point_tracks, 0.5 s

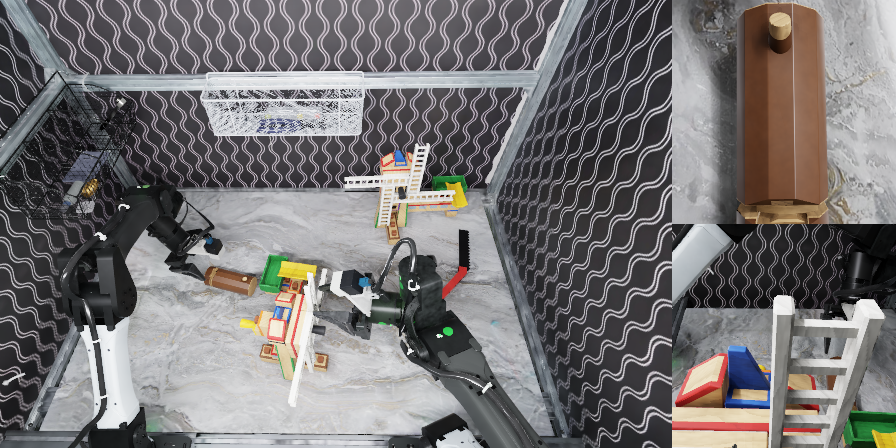R -23 141 684, -96 -3 29, 19 -83 52, 46. L -334 109 977, 46 66 60, -28 74 -61, 66. Camera 914, -1 -62 -79
0: (389.7, 308.2, 0.649)
1: (319.7, 319.4, 0.667)
2: (327.1, 284.9, 0.701)
10: (173.7, 236.7, 0.905)
11: (198.5, 280.3, 0.951)
12: (214.7, 253.2, 1.003)

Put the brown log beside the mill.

0: (389.7, 308.1, 0.650)
1: (319.6, 319.6, 0.666)
2: (327.2, 284.6, 0.702)
10: (175.4, 237.0, 0.908)
11: (201.4, 279.9, 0.953)
12: (217.3, 252.5, 1.005)
